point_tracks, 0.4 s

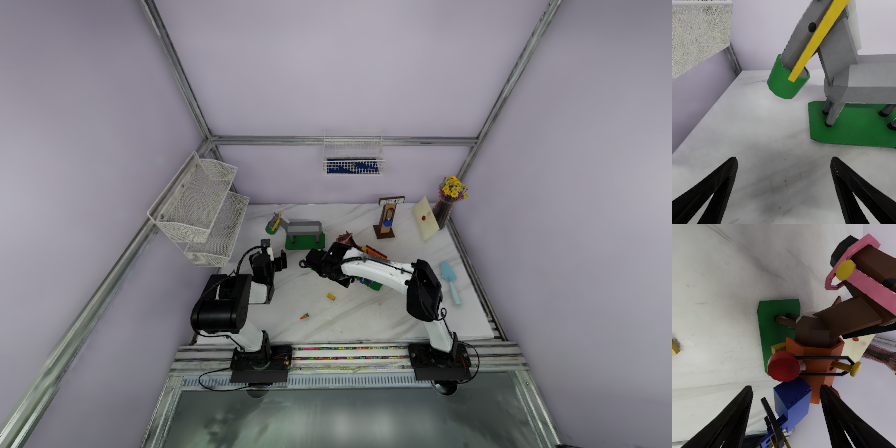R 60 168 835, 33 14 93, 47 -88 -3, 66. L -282 125 943, -16 -46 88, 99 -5 15, 95. Camera 892, 1 -63 -77
0: (342.1, 269.8, 0.723)
1: (346.3, 278.0, 0.837)
2: (357.1, 258.2, 0.834)
10: (267.1, 271.1, 0.838)
11: (284.0, 252.2, 0.952)
12: (256.4, 254.1, 0.935)

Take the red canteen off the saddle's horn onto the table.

0: (344.6, 268.6, 0.733)
1: (348.1, 276.4, 0.847)
2: (359.0, 256.8, 0.843)
10: (267.1, 271.1, 0.838)
11: (284.0, 252.1, 0.952)
12: (256.4, 254.0, 0.935)
